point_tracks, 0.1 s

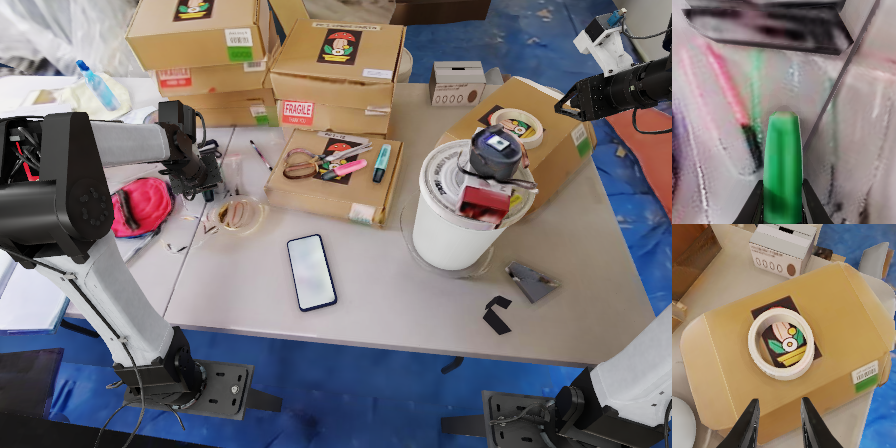R 422 -216 592, -18 -12 98, 94 -30 14, 32. L -309 -91 778, -10 18 98, 94 -30 15, 27. Camera 621, -5 -52 -85
0: (641.4, 84.8, 0.475)
1: (556.9, 108.2, 0.589)
2: (581.2, 101.1, 0.596)
10: (189.4, 168.6, 0.661)
11: (216.1, 183.2, 0.782)
12: (196.5, 188.7, 0.775)

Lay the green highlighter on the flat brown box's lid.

0: (641.4, 84.7, 0.475)
1: (556.7, 108.2, 0.589)
2: (581.2, 101.0, 0.596)
10: (193.8, 147.7, 0.596)
11: (226.6, 163.7, 0.716)
12: (208.5, 165.6, 0.715)
